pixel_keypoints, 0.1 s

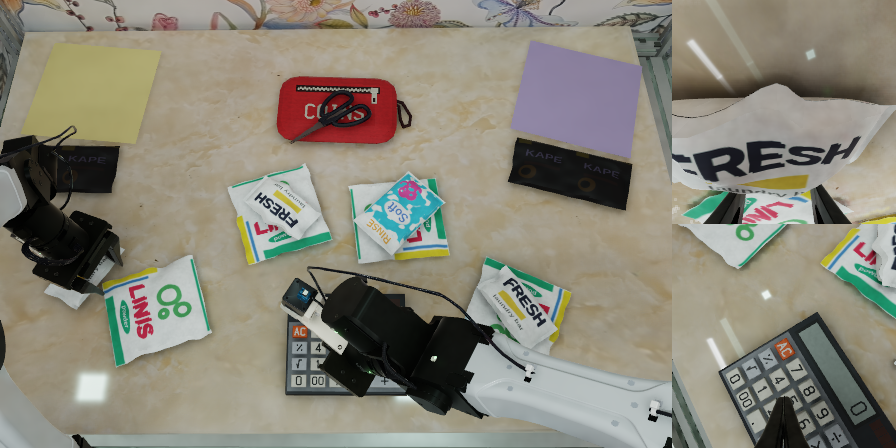R -9 149 791, -49 7 87, 52 -78 36, 0. L -335 74 895, 23 49 84, 41 -83 37, 44. Camera 864, -1 -42 -91

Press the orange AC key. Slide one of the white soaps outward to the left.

R569707498512701499520681499 L206505515265538514240589516
